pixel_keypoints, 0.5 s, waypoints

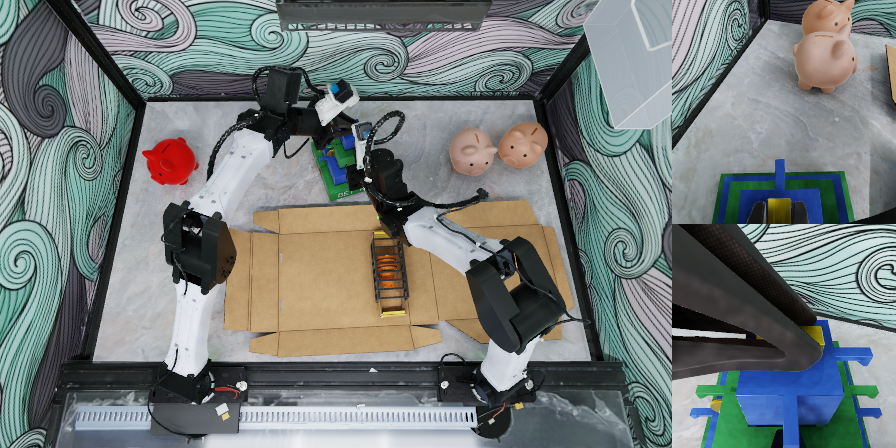R 49 -166 859, -29 -67 69, 95 -29 11, 1. L 33 -217 838, 84 -9 53, 32 88 -35, 12. Camera 893, 0 -35 -94

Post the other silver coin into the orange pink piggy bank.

R544442475521395477528392476 L467351501516360503513349498
